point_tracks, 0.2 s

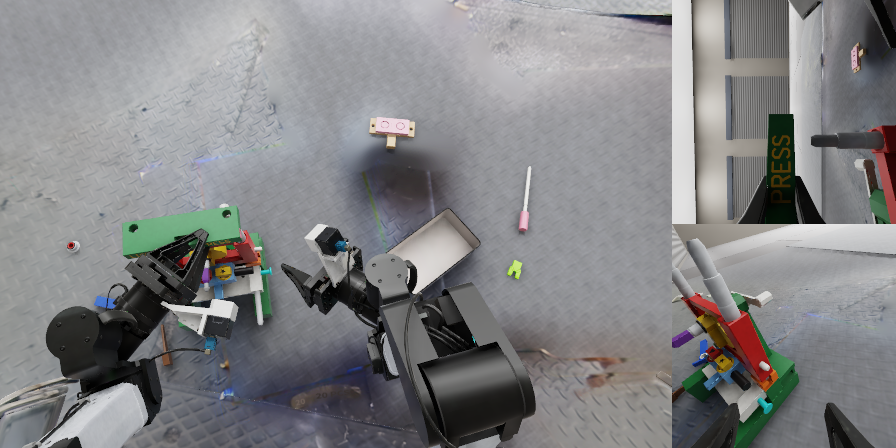R -58 53 757, -79 -42 45, 61 -65 46, 63. L -187 23 637, 58 -76 29, -1 35 94, 18. Camera 875, 0 -36 -93
0: (359.8, 291.8, 0.704)
1: (284.2, 273.7, 0.739)
2: (316.6, 239.5, 0.776)
10: (140.7, 311.2, 0.602)
11: (204.9, 244.6, 0.655)
12: (197.6, 235.8, 0.619)

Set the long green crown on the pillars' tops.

0: (359.8, 291.8, 0.704)
1: (284.1, 273.8, 0.739)
2: (316.5, 239.6, 0.777)
10: (141.7, 310.9, 0.605)
11: (204.5, 243.0, 0.649)
12: (200.6, 238.4, 0.630)
